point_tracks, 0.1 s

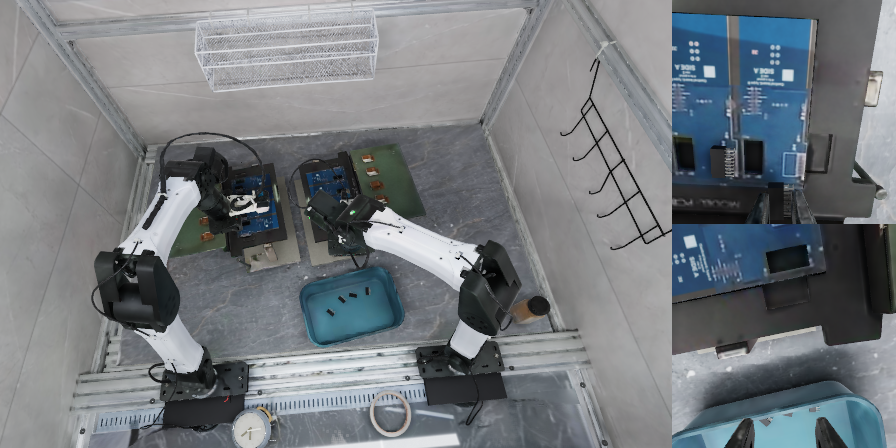R 35 50 901, 2 19 98, 100 -6 -1, 32. L -249 3 939, 20 40 89, 27 86 -44, 12. Camera 973, -1 -47 -88
0: (351.2, 236.9, 0.783)
1: (339.6, 245.2, 0.901)
2: (361.2, 244.0, 0.900)
10: (213.4, 204.1, 0.832)
11: (238.2, 230.8, 0.932)
12: (236.2, 219.8, 0.946)

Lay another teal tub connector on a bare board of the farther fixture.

0: (351.2, 273.3, 0.786)
1: (339.1, 268.6, 0.906)
2: (360.8, 271.8, 0.905)
10: (216.7, 207.8, 0.844)
11: (242.4, 233.8, 0.942)
12: (241.4, 225.1, 0.954)
